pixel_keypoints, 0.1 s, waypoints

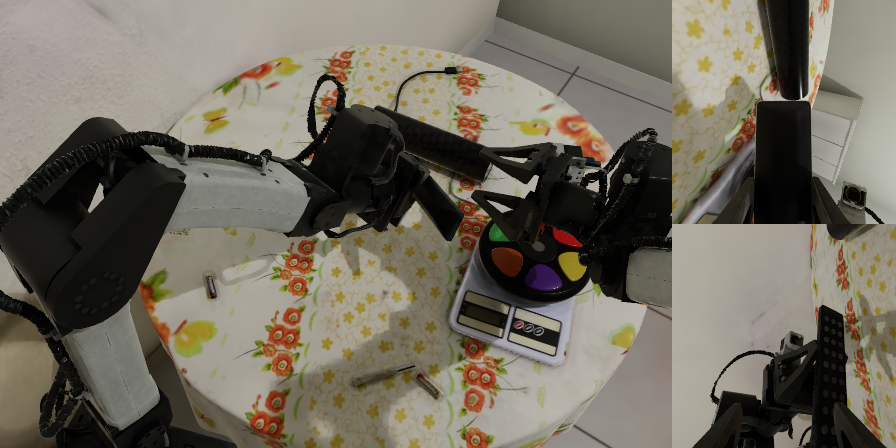R 192 -62 709, -80 -40 45, 2 73 68, 65. L 111 -56 779, 64 -10 77, 38 -82 -42, 39. Camera 719, 0 -61 -80

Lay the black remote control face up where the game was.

R740487512652394508642476510 L526411496597351453591393460
